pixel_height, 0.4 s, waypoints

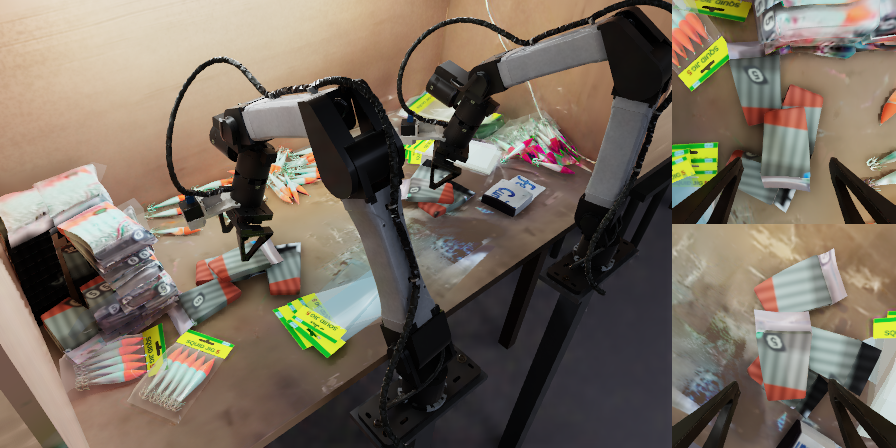R 211 624 909, -32 94 6, 20 1 98, 89. L -185 623 690, -28 94 -17, -52 0 86, 87. Camera 705, 0 65 76, 100 1 0

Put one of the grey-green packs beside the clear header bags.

R434188039500500500499 L241258039501500500499
